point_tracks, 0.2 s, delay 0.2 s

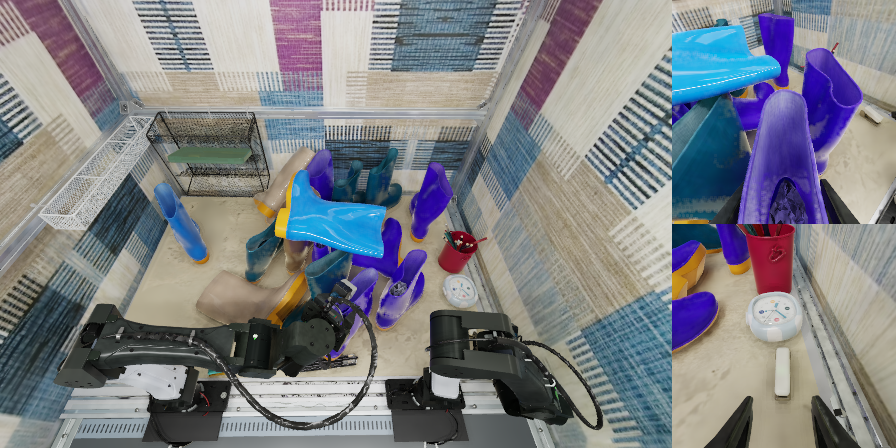R 400 306 762, 11 -39 91, 99 11 -7, 44. L 23 175 629, 58 -33 75, 77 54 -35, 47. Camera 868, 1 -64 -77
0: (503.8, 377.2, 0.653)
1: (472.4, 336.0, 0.765)
2: (497.0, 339.3, 0.760)
10: (311.7, 337.1, 0.540)
11: (358.2, 312.7, 0.617)
12: (334.8, 293.6, 0.641)

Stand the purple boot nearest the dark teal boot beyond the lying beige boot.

0: (503.8, 377.2, 0.653)
1: (472.2, 336.0, 0.765)
2: (497.1, 339.3, 0.760)
10: (306.4, 334.1, 0.525)
11: (346.7, 300.5, 0.607)
12: (338.5, 294.5, 0.616)
